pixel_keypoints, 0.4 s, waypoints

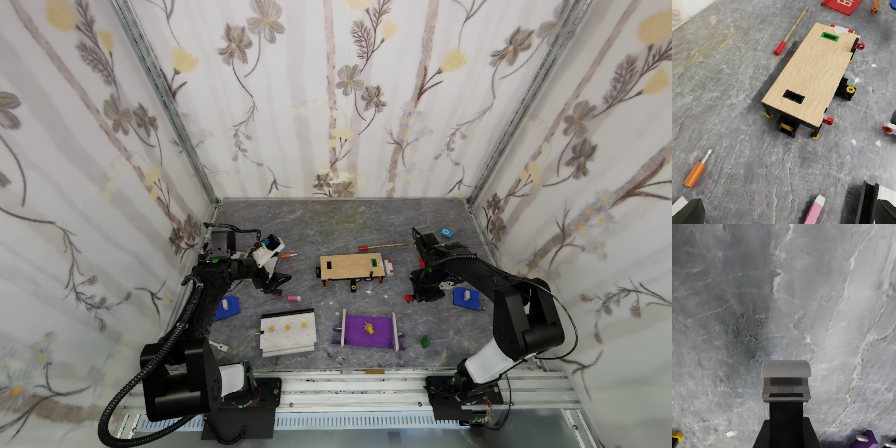R 269 238 892, -11 67 74, 30 73 -62, 15. L -167 125 823, 69 5 72, 52 66 -54, 94. Camera 893, 1 -64 -77

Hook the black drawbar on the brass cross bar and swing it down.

R591559473568586464571594476 L430561424470579459457543434
